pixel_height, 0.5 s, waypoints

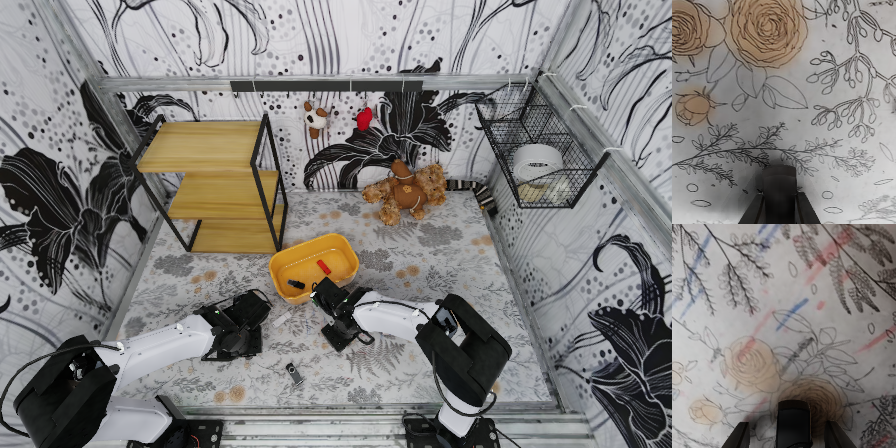R -11 868 335, -15 98 16, 75 0 66, 44. L -248 869 309, -2 98 22, 99 -1 14, 18. Camera 883, -2 78 63, 100 3 0

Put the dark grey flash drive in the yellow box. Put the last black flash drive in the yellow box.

R341334018498500498463 L244343052497500501487
